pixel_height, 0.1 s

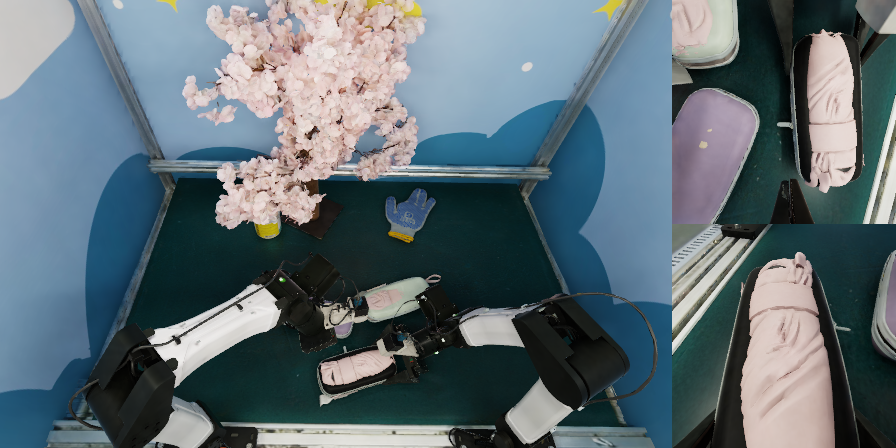R 126 866 279, -81 54 -23, -26 1 96, 81. L 5 783 306, 39 92 1, 22 -8 -97, 0. Camera 885, 2 79 62, 100 -2 0

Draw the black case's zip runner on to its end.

R382363019500500500491 L344339081500500498500
